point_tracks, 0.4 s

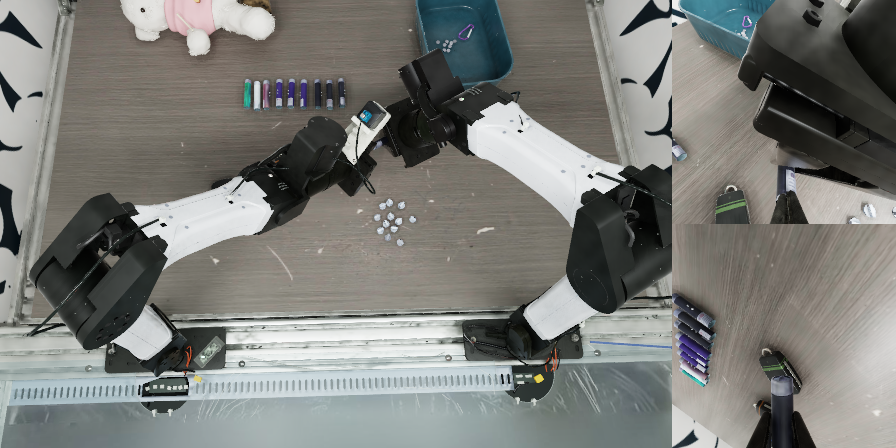R 90 -148 847, -37 0 93, 39 91 16, 13. L 56 -130 818, 61 -39 69, 67 71 -20, 2. Camera 861, 1 -29 -96
0: (424.6, 127.0, 0.736)
1: (383.7, 130.7, 0.845)
2: (390.8, 148.2, 0.850)
10: (324.6, 168.8, 0.735)
11: (373.8, 151.4, 0.815)
12: (364.8, 142.4, 0.820)

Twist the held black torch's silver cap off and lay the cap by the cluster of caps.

0: (424.4, 127.2, 0.736)
1: (385.0, 134.6, 0.846)
2: (389.3, 145.3, 0.849)
10: (323.7, 168.9, 0.735)
11: (373.4, 147.1, 0.811)
12: (364.4, 149.5, 0.825)
